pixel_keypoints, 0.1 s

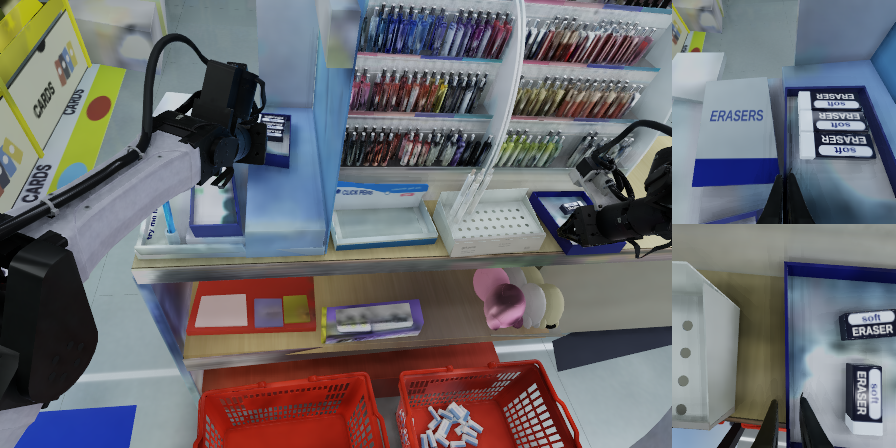R 423 13 733, -22 16 96, 97 -10 24, 13. L -164 -147 699, -5 -24 97, 99 8 8, 2. Camera 553, 11 -64 -76

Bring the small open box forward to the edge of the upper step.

R800477456732492470752492465 L390369479411365482401363482
